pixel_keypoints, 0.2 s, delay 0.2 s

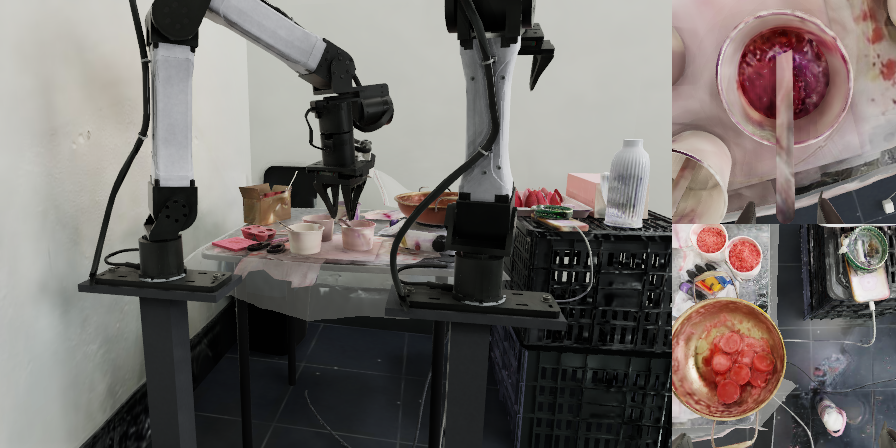R 286 -242 851, 10 77 63, 98 2 -19, 92. L 11 -21 884, 8 94 32, 86 9 -49, 29. Camera 248, 0 -98 -21

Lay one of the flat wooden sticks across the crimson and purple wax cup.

R673182500632292500699289500 L503393505516494504496491500
